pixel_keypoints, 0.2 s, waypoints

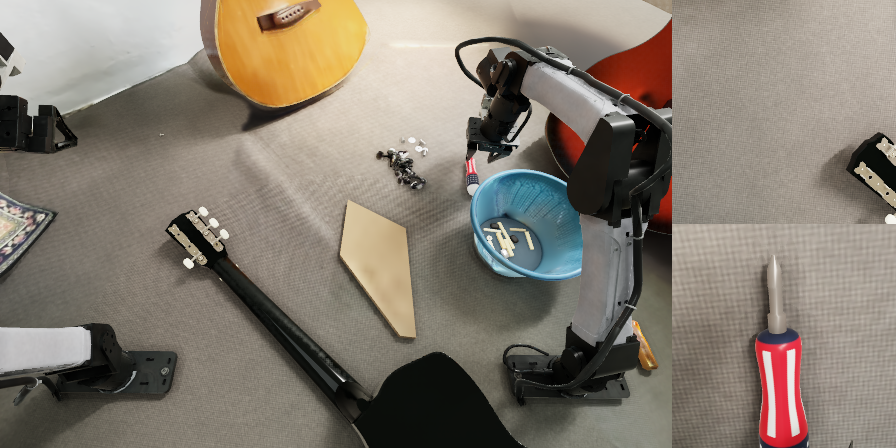R 327 -152 823, 2 45 89, 99 12 -9, 43. L -436 -123 525, 0 2 100, 100 2 0, 92. Camera 707, 0 -49 -87

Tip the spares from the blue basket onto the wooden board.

R679314405636367425669375425 L127334500241375500164373500
